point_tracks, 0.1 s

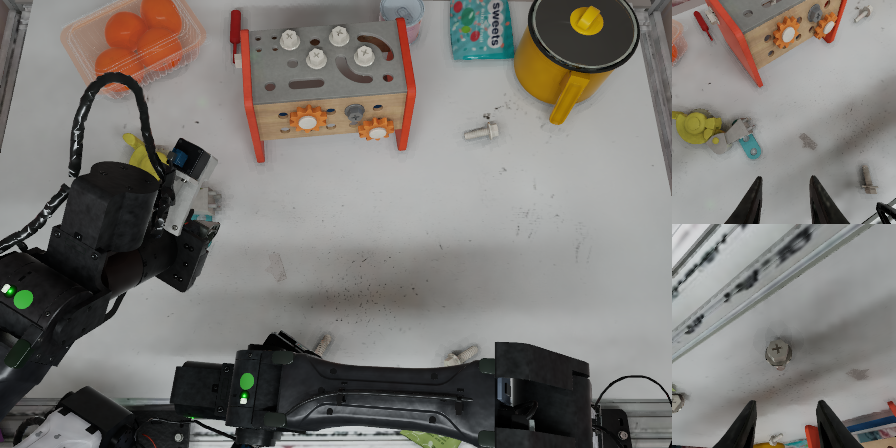R -42 185 772, 12 3 99, -83 -55 12, 43. L -161 -1 685, 32 -25 91, 86 48 -17, 32. Camera 876, 1 -33 -94
0: (285.7, 385.6, 0.653)
1: (324.1, 377.4, 0.768)
2: (285.3, 350.0, 0.776)
10: (134.1, 253.5, 0.575)
11: (217.4, 233.9, 0.680)
12: (180.5, 212.7, 0.689)

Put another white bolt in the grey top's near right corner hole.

0: (288.8, 389.9, 0.658)
1: (334.4, 378.8, 0.770)
2: (293.8, 353.2, 0.781)
10: (134.1, 253.6, 0.575)
11: (217.3, 234.0, 0.680)
12: (180.8, 212.9, 0.689)
